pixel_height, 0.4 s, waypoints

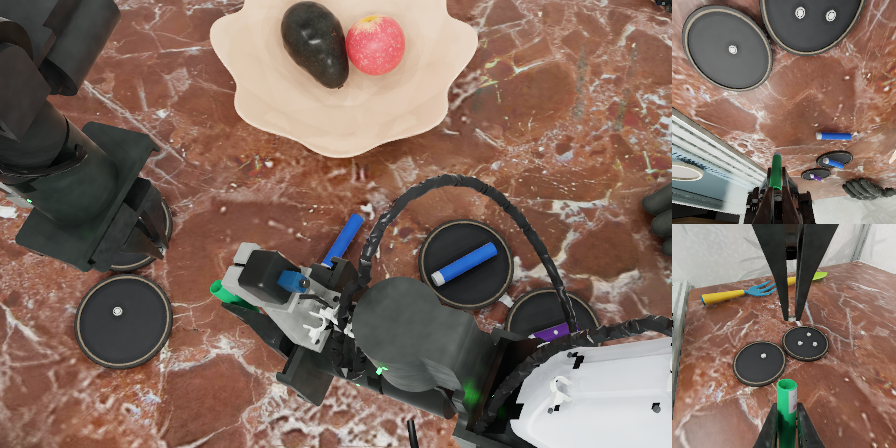R -83 626 168, -86 33 39, 41 0 91, 14. L -148 583 202, 34 93 -14, 41 -1 91, 6. Camera 718, -1 94 35, 100 1 0

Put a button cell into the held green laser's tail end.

R241301092500500500493 L194263134491499486497
